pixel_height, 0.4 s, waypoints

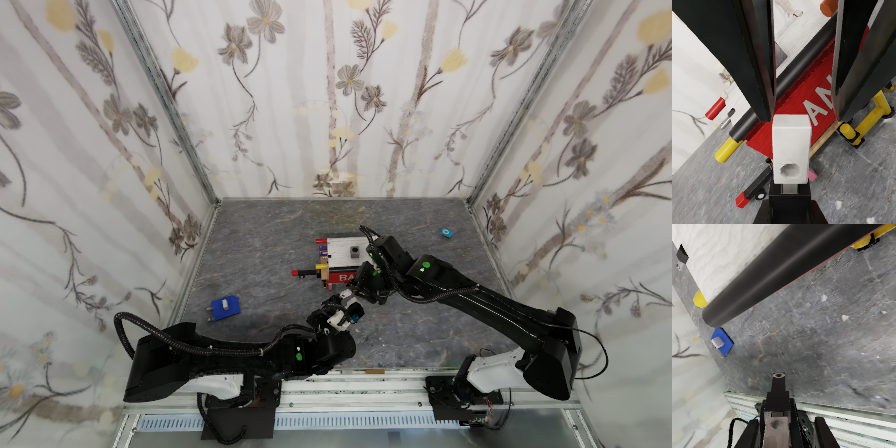R 58 696 346, -58 79 20, 69 61 -38, 30. L 5 732 322, 22 29 93, 70 62 -35, 19. Camera 893, 1 77 64, 100 -1 0

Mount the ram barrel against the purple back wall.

R361284228502496502501 L335302161500500500488
